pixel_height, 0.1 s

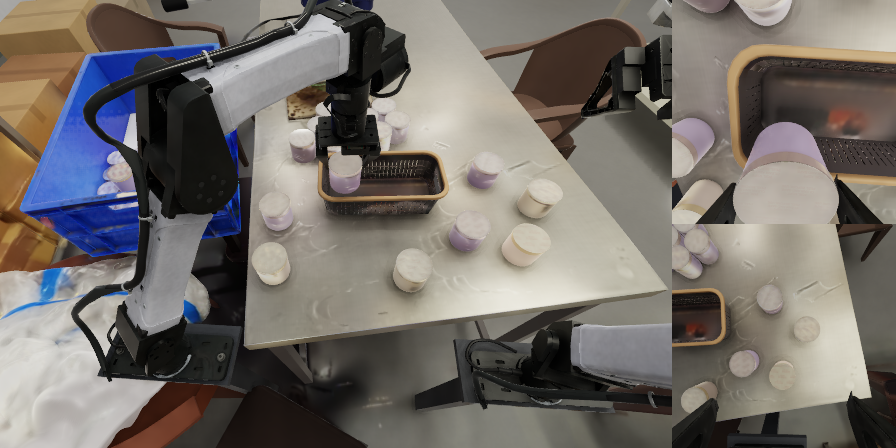R 365 250 332, 2 88 47, 100 1 -6, 92. L 6 426 425, -4 99 11, 100 3 7, 66. Camera 562, -2 83 55, 100 3 0

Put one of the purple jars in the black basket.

R630110313 L345164132499501501489
